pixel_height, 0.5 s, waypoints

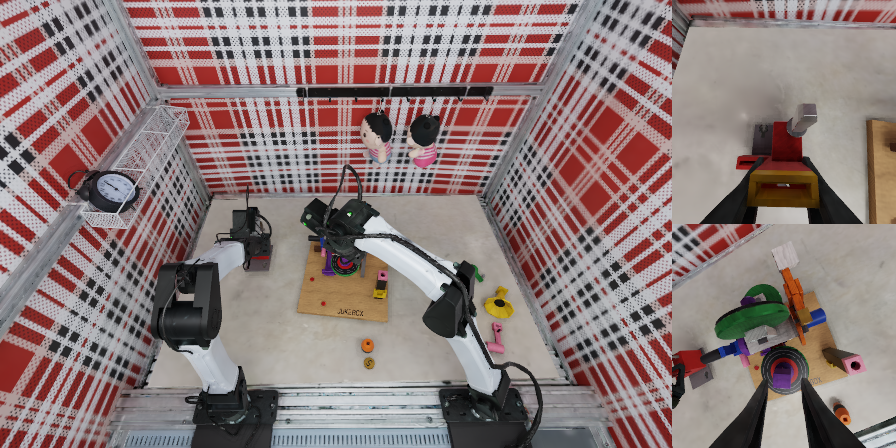R 35 662 468, 13 87 47, 89 11 -45, 36. L -254 786 575, -2 77 63, 100 1 3, 42. Camera 880, 0 77 64, 100 0 0

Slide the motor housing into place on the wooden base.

R359236259504507509501 L258234127511500500458
